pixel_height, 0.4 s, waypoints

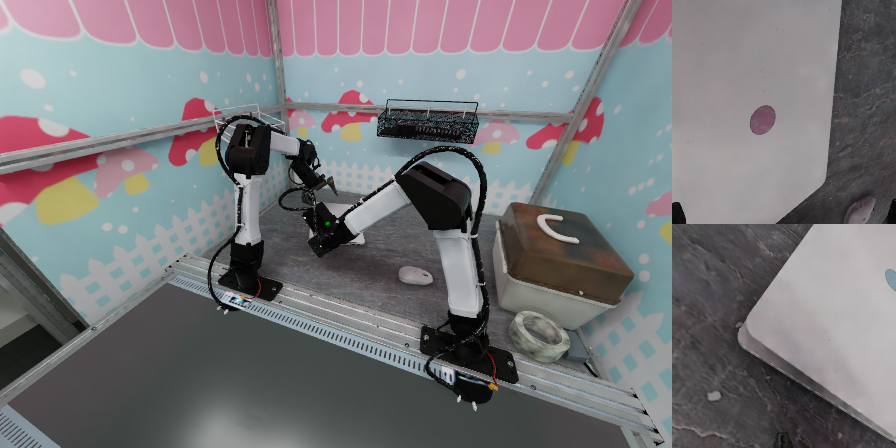R -46 493 660, -19 63 75, 80 -34 49, 0. L -41 432 865, 56 83 1, 83 -56 3, 100. Camera 554, 0 54 84, 100 0 0

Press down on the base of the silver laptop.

R323242062500500500500 L322201118500501483500
